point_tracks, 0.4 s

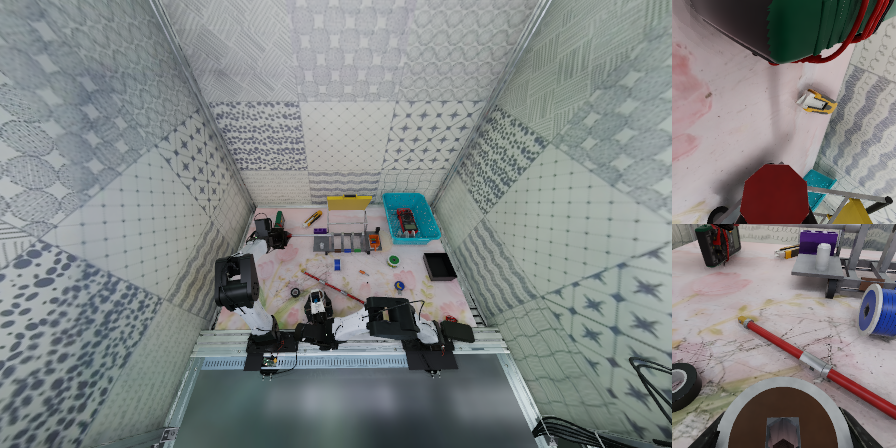R -83 320 829, -19 -52 83, 98 -18 11, 63. L -245 60 965, 34 -9 94, -1 -100 -9, 18. Camera 887, 0 -63 -77
0: (320.6, 322.7, 0.730)
1: (307.9, 298.6, 0.825)
2: (326.5, 294.5, 0.834)
10: (273.0, 239.7, 0.853)
11: (288.2, 232.1, 0.964)
12: (288.4, 239.4, 0.967)

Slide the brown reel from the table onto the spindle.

0: (321.1, 282.5, 0.723)
1: (314.7, 262.8, 0.826)
2: (323.4, 265.6, 0.839)
10: (272.7, 239.6, 0.853)
11: (287.7, 233.3, 0.965)
12: (287.8, 237.9, 0.967)
